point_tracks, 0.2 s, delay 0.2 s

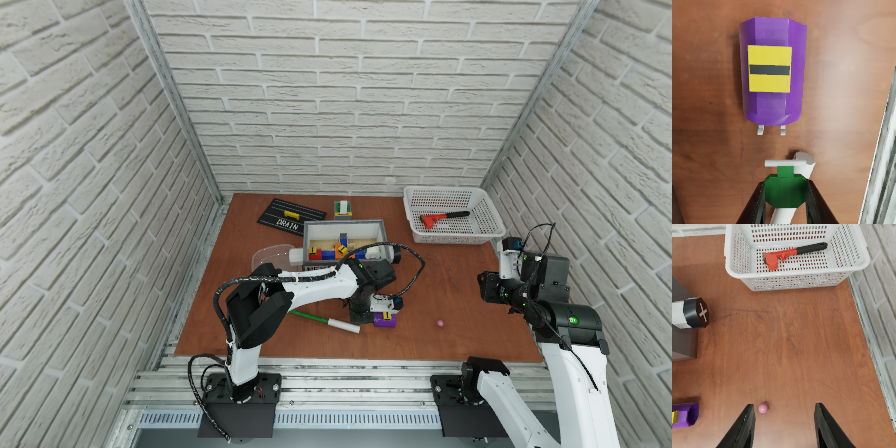R 387 138 677, 7 -8 99, 99 9 -6, 43. L 80 277 811, 14 65 75, 2 75 -66, 28. Camera 865, 2 -65 -76
0: (519.0, 295.3, 0.557)
1: (477.3, 277.8, 0.679)
2: (503.0, 280.3, 0.675)
10: (359.6, 298.4, 0.722)
11: (363.2, 324.0, 0.796)
12: (361.8, 308.5, 0.827)

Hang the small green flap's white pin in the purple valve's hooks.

0: (519.0, 295.2, 0.557)
1: (477.2, 277.8, 0.679)
2: (503.1, 280.3, 0.675)
10: (362.4, 295.7, 0.719)
11: (368.1, 320.2, 0.795)
12: (367.0, 306.6, 0.822)
